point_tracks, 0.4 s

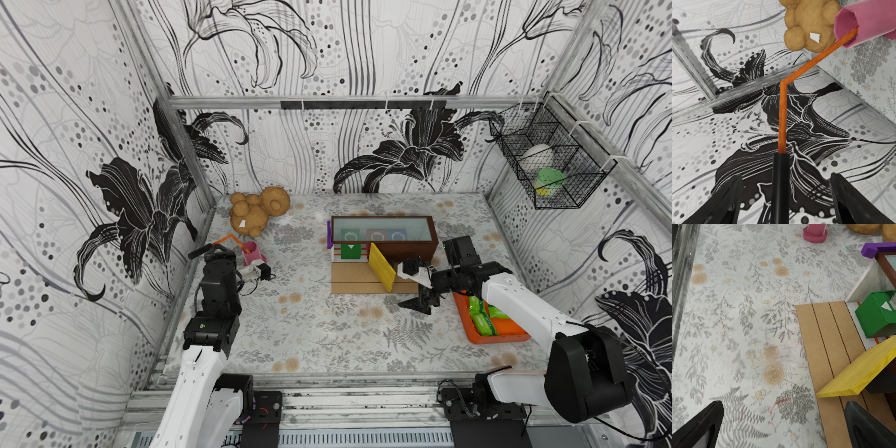R 186 179 837, -76 29 58, 16 -78 60, 88. L -297 88 770, -40 -48 78, -16 88 45, 62. Camera 908, 0 -64 -77
0: (446.6, 281.4, 0.767)
1: (403.4, 307.8, 0.805)
2: (404.6, 271.9, 0.869)
10: (223.3, 289.6, 0.676)
11: (218.2, 272.0, 0.789)
12: (217.9, 245.2, 0.752)

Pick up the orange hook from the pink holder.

0: (446.4, 292.9, 0.759)
1: (399.0, 312.7, 0.800)
2: (406.3, 277.7, 0.865)
10: (219.9, 288.6, 0.674)
11: (208.0, 271.3, 0.777)
12: (207.2, 244.4, 0.739)
